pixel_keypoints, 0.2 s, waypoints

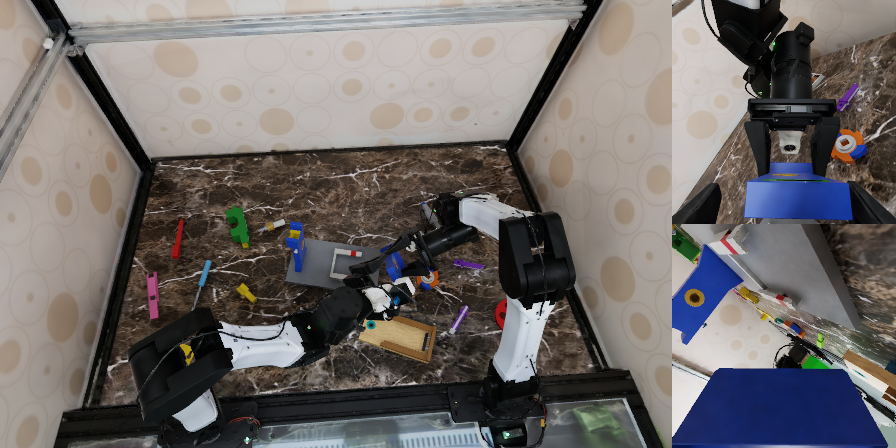R 133 92 921, -87 45 17, 48 87 14, 52. L 114 107 830, 68 -49 55, 50 85 14, 79. Camera 927, 0 -54 -84

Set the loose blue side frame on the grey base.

R603525500553550503559567497 L520625511568608511545545511
